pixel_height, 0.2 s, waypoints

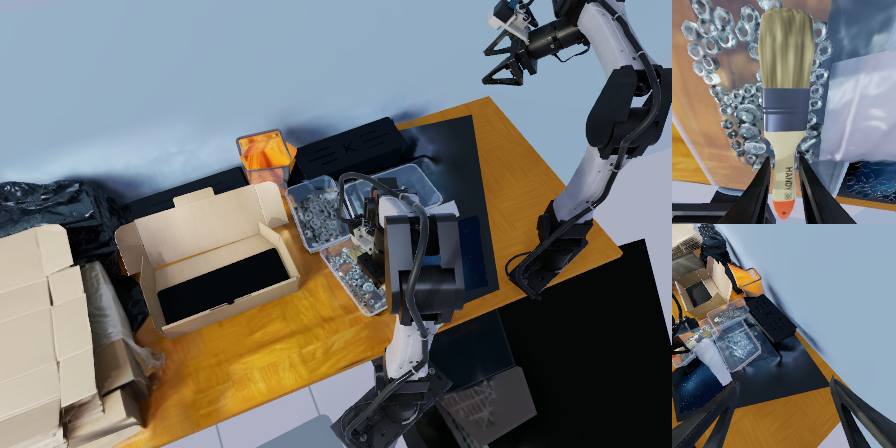R 319 718 900, -77 62 17, 23 3 97, 91. L 97 969 528, 0 100 -4, 82 3 57, 27. Camera 999, 0 82 57, 100 0 0

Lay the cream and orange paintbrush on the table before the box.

R490065282500500500501 L384266079503499500473
